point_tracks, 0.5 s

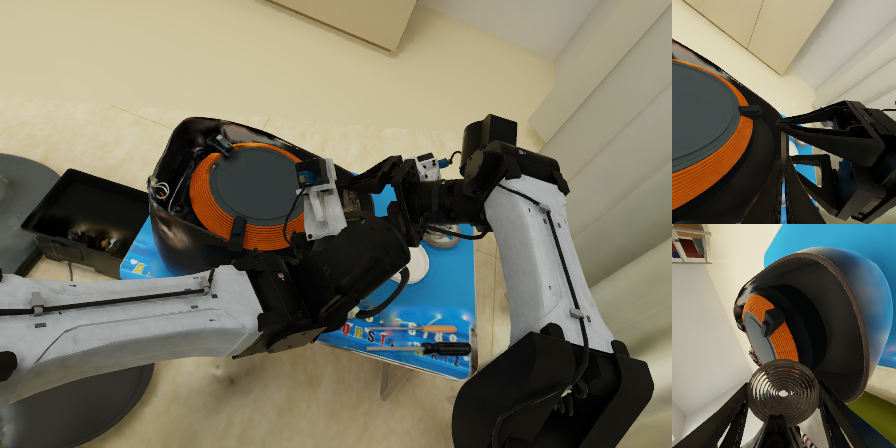R 29 -26 632, -86 1 51, 30 82 49, 67. L 16 -13 602, 17 -51 84, 94 -16 -29, 5. Camera 700, 26 -57 -78
0: (440.0, 202.6, 0.571)
1: (347.6, 178.7, 0.610)
2: (364.7, 230.5, 0.653)
10: (332.5, 267.8, 0.502)
11: (357.0, 212.9, 0.599)
12: (339.3, 216.0, 0.606)

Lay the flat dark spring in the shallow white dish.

0: (440.0, 202.9, 0.571)
1: (348.0, 180.0, 0.611)
2: (364.4, 229.8, 0.652)
10: (331.7, 267.5, 0.503)
11: (362.6, 211.7, 0.597)
12: (332.4, 216.9, 0.610)
